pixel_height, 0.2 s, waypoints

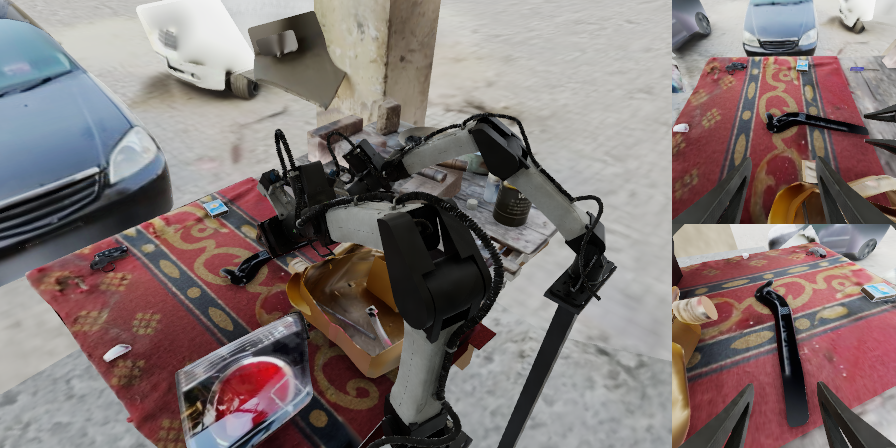R -27 696 935, -76 55 -35, -41 1 91, 65. L -123 567 727, -57 59 58, 72 1 69, 65. Camera 758, 0 60 80, 100 0 0

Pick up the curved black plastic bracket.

R318226054499492507499 L274226202503502501499
